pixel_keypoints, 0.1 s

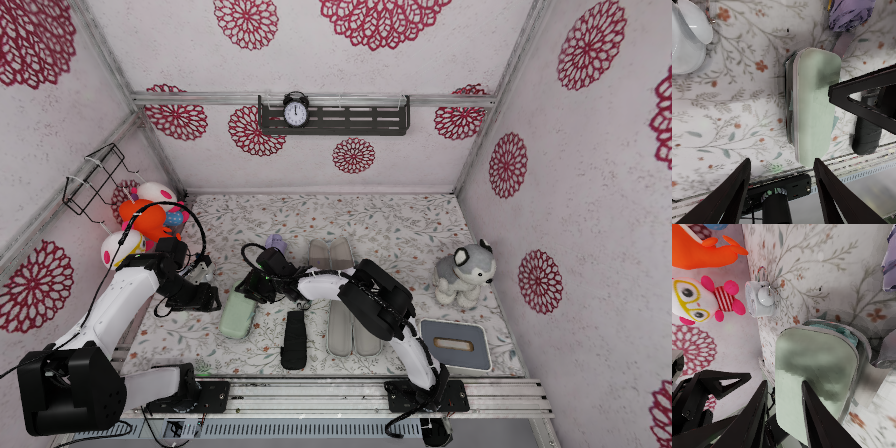R -274 199 851, -83 29 47, 55 59 59, 35. L -355 226 789, 21 57 80, 98 -5 -22, 67. Camera 862, 0 -65 -76

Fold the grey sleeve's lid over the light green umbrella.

R442581471404586469421601479 L341596483385627482347623483
